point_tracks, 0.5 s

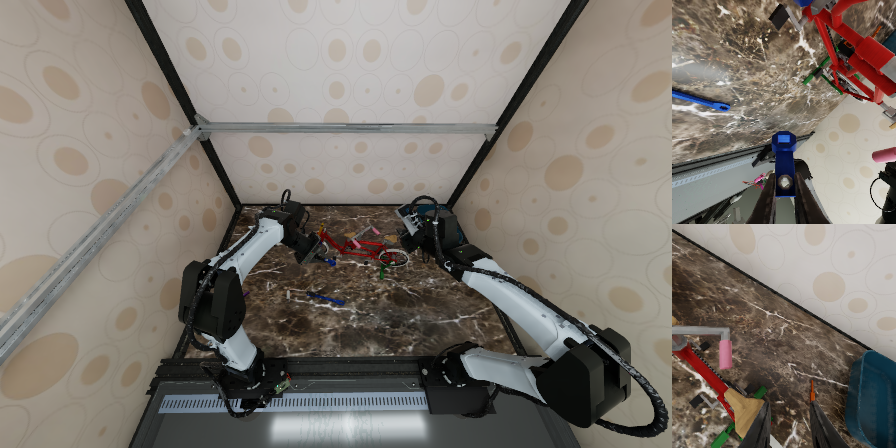R 229 17 705, -26 -28 92, 84 -54 8, 29. L -38 119 701, 67 52 52, 63 -78 -4, 14. Camera 793, 1 -65 -76
0: (425.6, 241.3, 0.594)
1: (396.6, 232.9, 0.703)
2: (408.1, 225.1, 0.707)
10: (297.9, 241.9, 0.639)
11: (327.9, 254.7, 0.701)
12: (321.8, 262.3, 0.702)

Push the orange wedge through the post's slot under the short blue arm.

0: (438.5, 240.8, 0.621)
1: (407.2, 232.8, 0.726)
2: (418.2, 226.0, 0.734)
10: (297.9, 241.9, 0.639)
11: (326.7, 256.3, 0.701)
12: (323.0, 260.8, 0.702)
